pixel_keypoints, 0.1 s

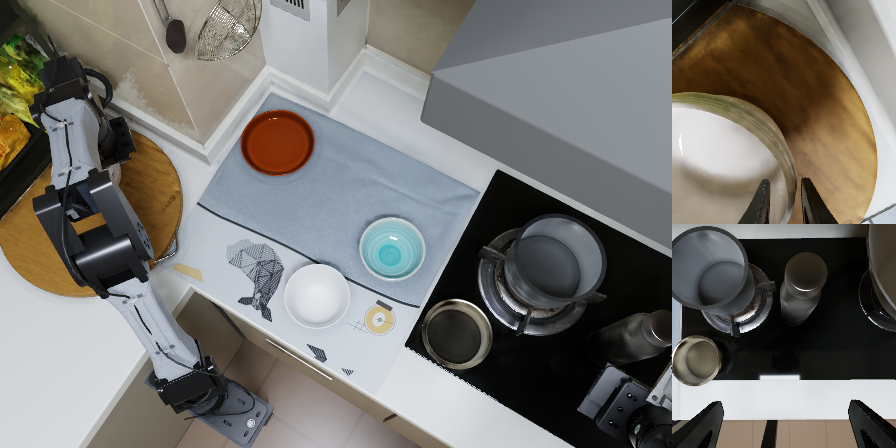R 375 219 754, 25 -10 96, 86 49 -18, 92. L -403 -116 1095, -9 22 97, 92 -36 17, 23. Camera 1055, 0 -34 -94

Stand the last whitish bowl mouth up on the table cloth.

R823824500755724501841799500 L260366499289397499269408499
